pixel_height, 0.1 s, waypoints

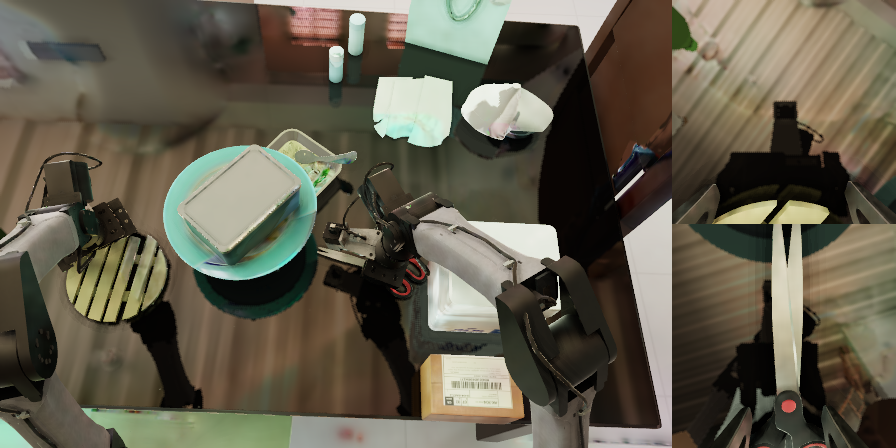R 94 888 352, -14 98 11, 31 -6 95, 51. L -418 889 408, -25 90 35, 82 1 57, 91. Camera 903, 2 90 44, 100 -2 0

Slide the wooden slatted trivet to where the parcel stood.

R376265015501501503499 L098249025498500499501
